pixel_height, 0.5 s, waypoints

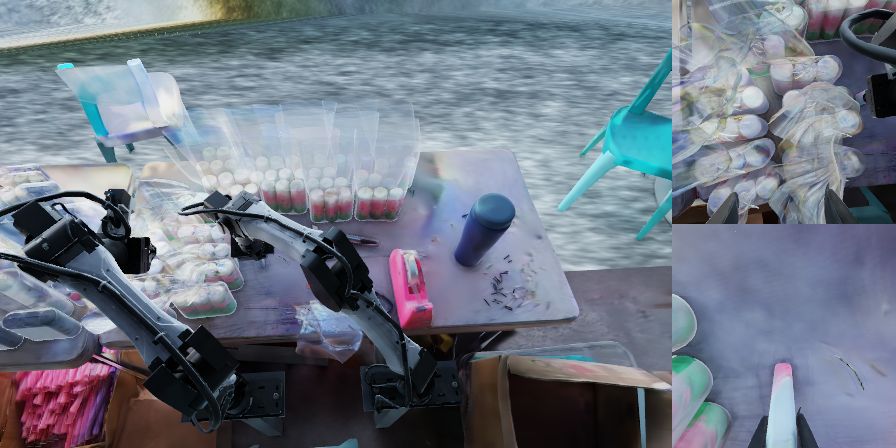R -201 895 471, -1 99 15, 99 -1 12, 14. L -385 672 362, 2 84 54, 100 0 -3, 50. Camera 953, 0 85 53, 100 0 0

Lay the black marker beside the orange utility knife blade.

R258255059501500500526 L138252281500500500501
